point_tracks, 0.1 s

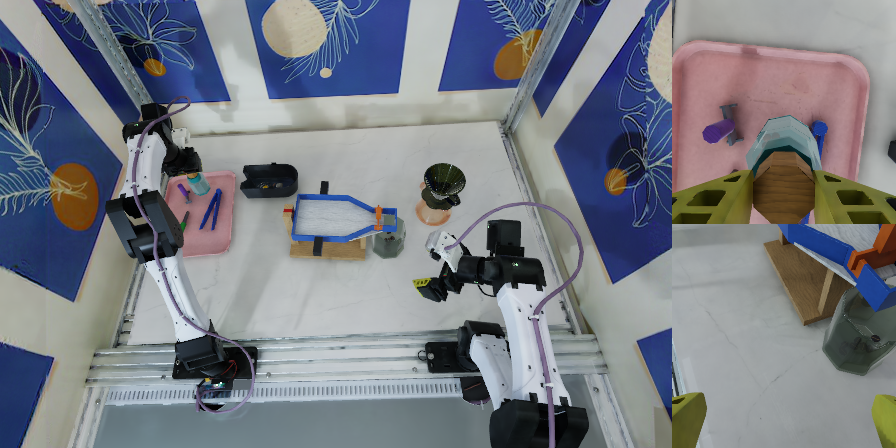R 199 94 830, -71 1 71, 44 -78 45, 85. L -417 -153 1048, 1 18 98, 98 -18 2, 28. Camera 935, -5 -52 -86
0: (475.8, 270.0, 0.745)
1: (416.1, 285.6, 0.806)
2: (431.5, 246.9, 0.853)
10: (171.2, 155.3, 0.930)
11: (198.5, 169.1, 1.049)
12: (182.0, 172.0, 1.048)

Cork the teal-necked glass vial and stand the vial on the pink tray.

0: (475.8, 270.0, 0.745)
1: (416.1, 285.7, 0.806)
2: (431.5, 246.8, 0.853)
10: (171.6, 156.3, 0.948)
11: (195.1, 170.8, 1.067)
12: (182.6, 173.0, 1.065)
